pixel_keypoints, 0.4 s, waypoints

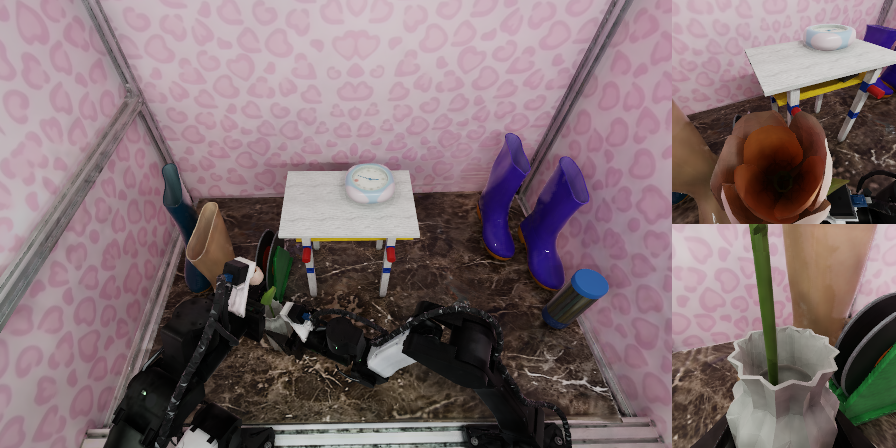R -139 226 824, -91 -27 32, 42 -70 57, 60. L -142 120 669, 36 -49 80, 93 29 -24, 4. Camera 892, -2 -64 -77

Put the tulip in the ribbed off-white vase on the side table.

R487674500433664504448626496 L386664500440603493411587507
